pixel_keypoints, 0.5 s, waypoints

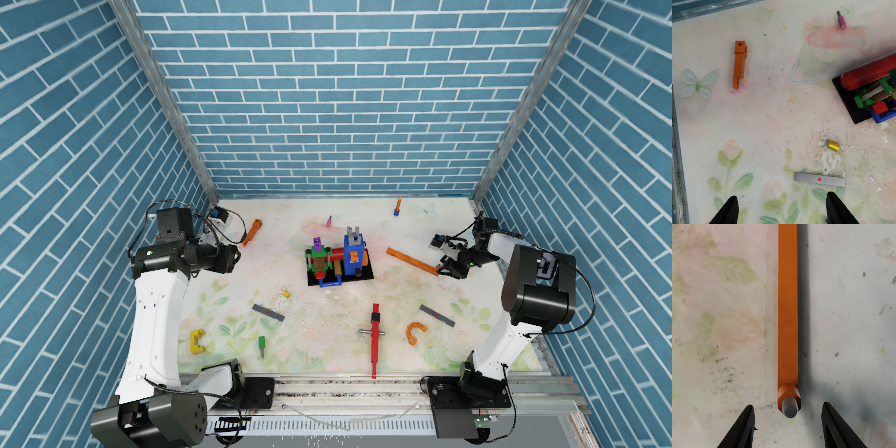R 358 143 928, -42 35 83, 51 -67 54, 43. L -284 78 719, 15 5 99, 97 18 -15, 55. Camera 861, -1 -64 -77

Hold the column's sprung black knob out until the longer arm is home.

R629553526598575525603558519 L363548501407549500378539501
